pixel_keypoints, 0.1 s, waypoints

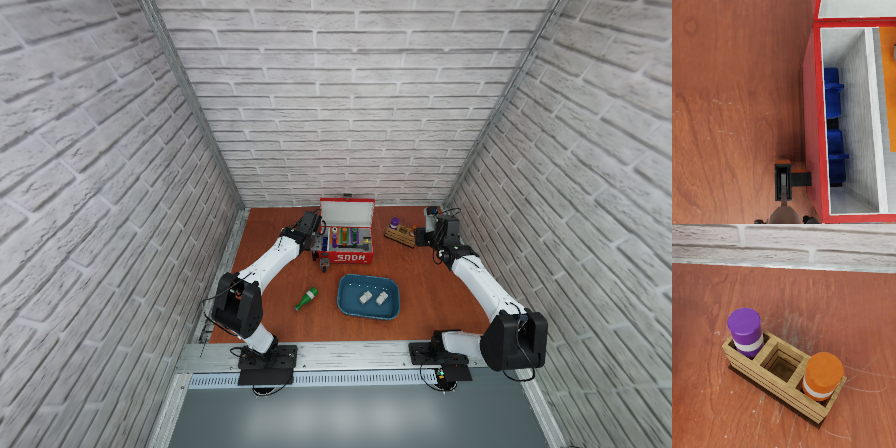R 342 27 867, -5 -27 96, 100 -5 4, 47. L -101 73 896, 2 9 100, 100 3 -2, 15. Camera 906, 0 -63 -77

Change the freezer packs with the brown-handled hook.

R599525500575511499593509500 L473531521479530519474530518
